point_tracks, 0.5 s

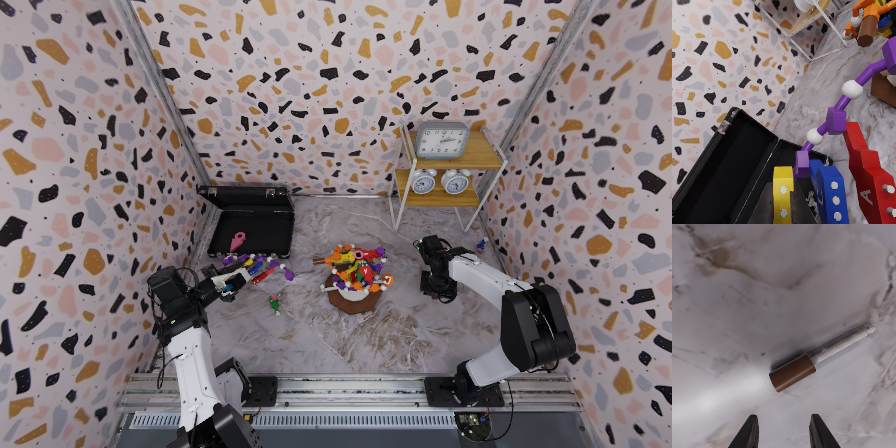R 323 220 894, 22 53 82, 94 10 -32, 30. L -243 108 735, 60 -49 64, 46 86 23, 11. Camera 879, 2 -64 -77
0: (439.5, 278.9, 0.796)
1: (428.3, 291.2, 0.902)
2: (444.7, 293.9, 0.886)
10: (203.5, 294.3, 0.659)
11: (247.4, 269.7, 0.739)
12: (241.2, 260.0, 0.732)

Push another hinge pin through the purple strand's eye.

0: (438.9, 275.5, 0.796)
1: (429.5, 294.0, 0.891)
2: (442.8, 286.3, 0.895)
10: (203.5, 294.4, 0.659)
11: (246.4, 268.1, 0.738)
12: (242.3, 261.8, 0.733)
